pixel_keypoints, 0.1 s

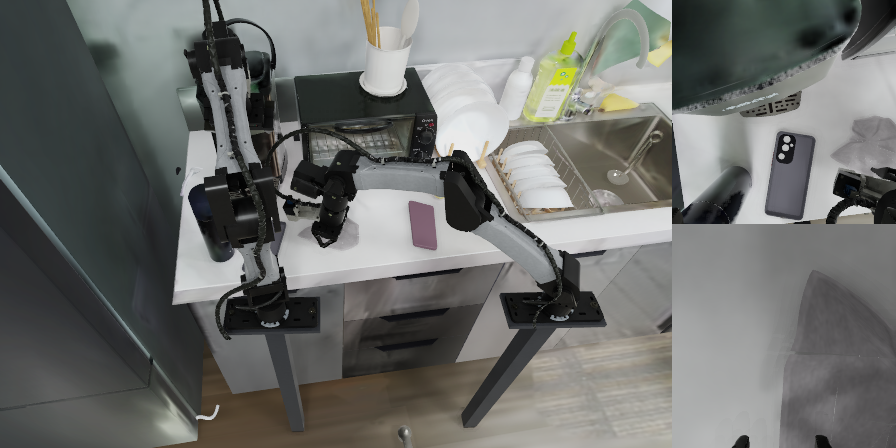R -26 37 1100, -17 60 78, 29 -73 62, 32. L -189 -198 931, -1 24 97, 100 -1 1, 93. Camera 902, 0 -64 -77

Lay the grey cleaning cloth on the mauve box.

R497487518488541519494520514 L398315500
